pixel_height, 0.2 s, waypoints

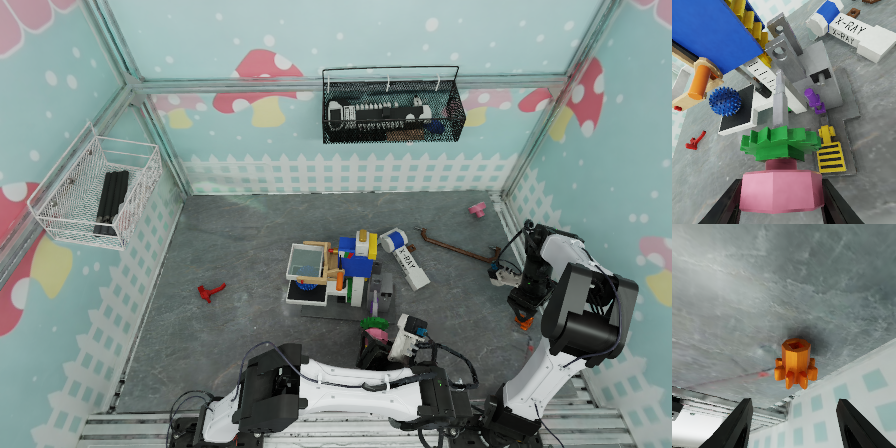R 502 821 386, 19 95 -23, 79 -1 62, 62. L 88 718 268, -20 50 84, 84 53 -11, 57. Camera 892, 0 77 63, 100 0 0

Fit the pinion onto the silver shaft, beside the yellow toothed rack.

R526314050499500500499 L376341173500500500460
